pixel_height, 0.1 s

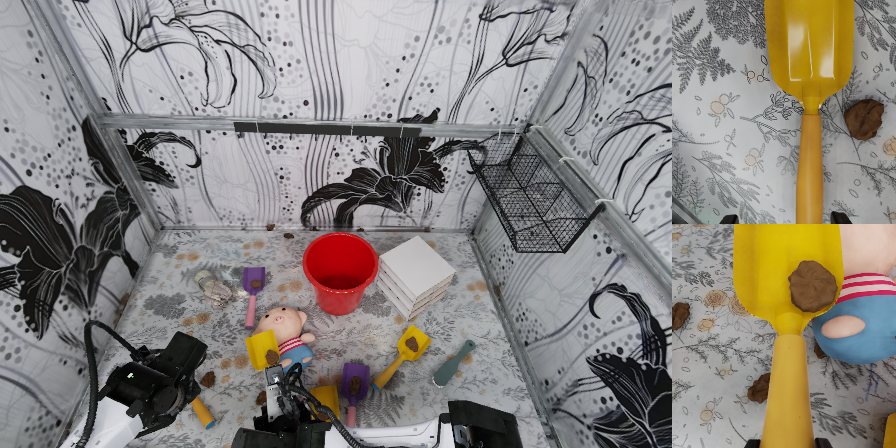R -101 757 202, -32 66 68, 93 10 35, 25. L -319 771 209, -25 94 23, 70 1 72, 40. Camera 893, 2 73 69, 100 -3 0

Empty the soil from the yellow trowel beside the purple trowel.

R291366195489518509475 L174398121500500500501
